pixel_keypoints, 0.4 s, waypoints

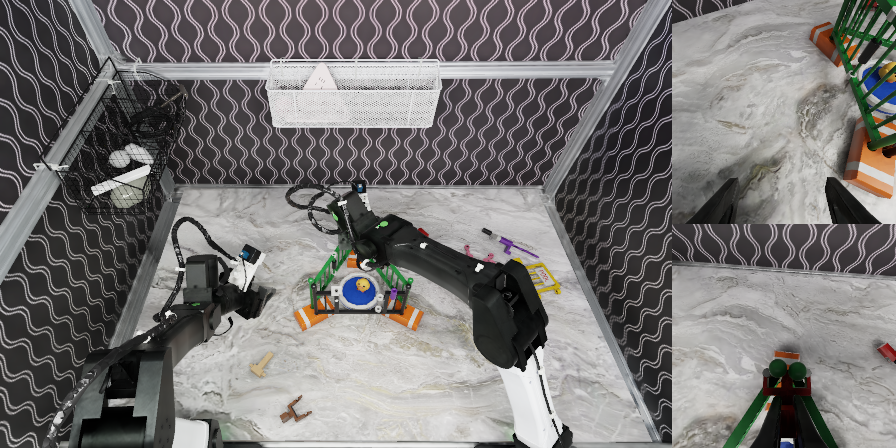R 54 10 948, -2 -14 99, 100 -6 1, 9. L -173 141 919, 47 -11 88, 82 41 -39, 63. Camera 891, -1 -63 -78

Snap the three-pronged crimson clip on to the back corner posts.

R525518499519505499528505498 L388613500440606499411578502
